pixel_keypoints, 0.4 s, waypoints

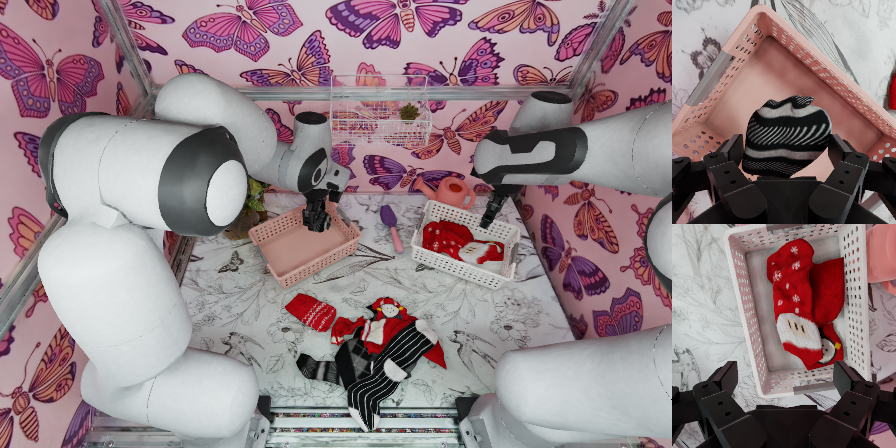R 398 -25 875, 0 64 77, 56 -64 53, 83. L -55 -19 979, -1 64 77, -31 73 -61, 75. Camera 890, 0 -64 -77

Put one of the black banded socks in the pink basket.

L472458555471509563478489537
